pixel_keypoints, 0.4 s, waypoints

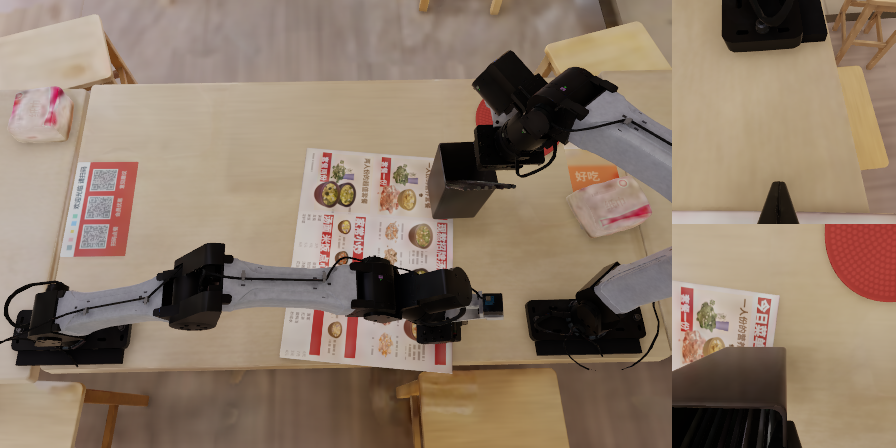R 260 -107 892, -7 17 98, 100 -3 8, 2. L 217 168 916, 67 32 67, -6 93 -37, 0. Camera 940, 0 -38 -93

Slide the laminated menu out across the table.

R685371500654404502663404500 L584633518621662517621645517
